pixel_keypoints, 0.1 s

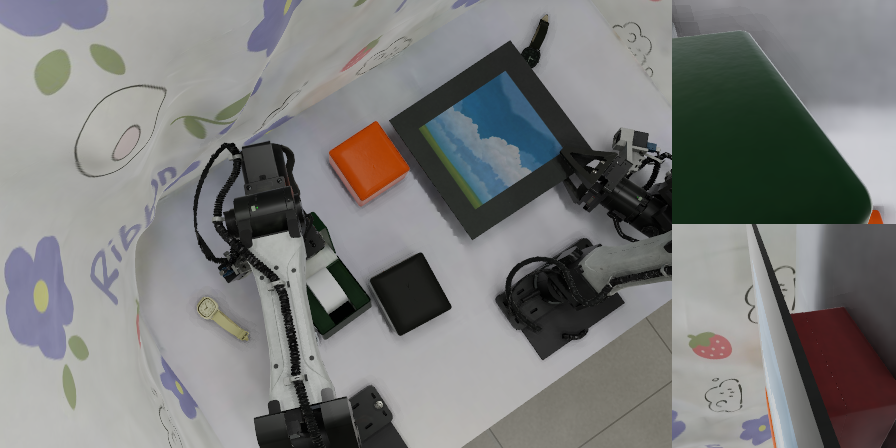R 384 -110 913, -74 -61 28, 12 29 95, 45. L -63 18 860, 8 10 99, -57 -81 13, 38. Camera 977, 0 -11 -99

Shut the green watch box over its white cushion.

R790466500732392503722413498 L425474470426440465443480482
